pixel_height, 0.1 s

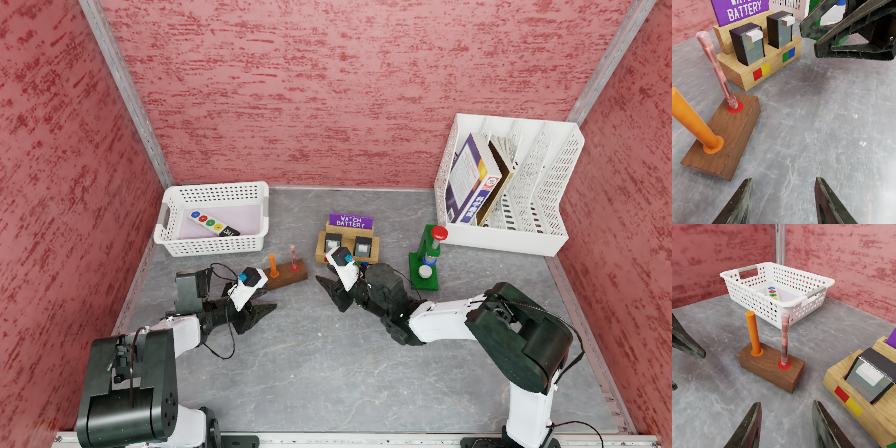R -4 767 485, -73 28 62, 64 -2 77, 40. L -144 804 436, 74 45 50, 56 0 -83, 45. Camera 884, 2 77 64, 100 -2 0

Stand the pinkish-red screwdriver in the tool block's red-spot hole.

R326273119500500501501 L266300079500500500501
